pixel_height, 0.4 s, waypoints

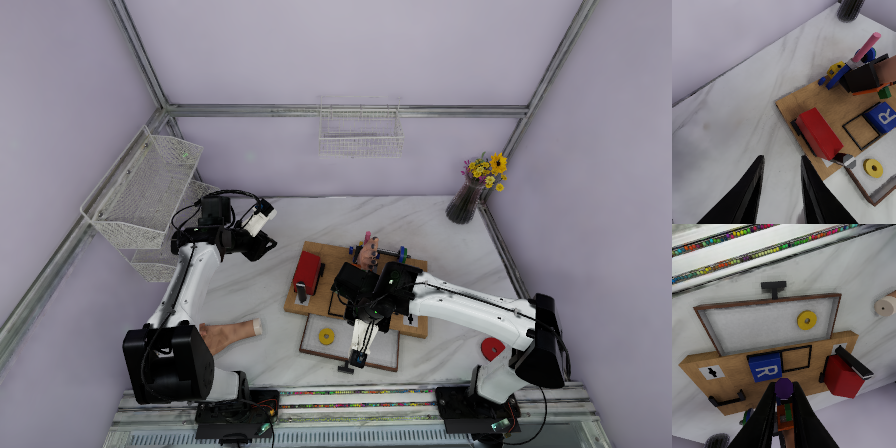R 67 717 278, -17 98 13, -95 -19 25, 14. L -181 665 485, 48 70 53, 75 -1 -66, 38. Camera 883, 1 77 63, 100 -1 0

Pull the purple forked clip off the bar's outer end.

R345314106524476480486 L268240218500500500499
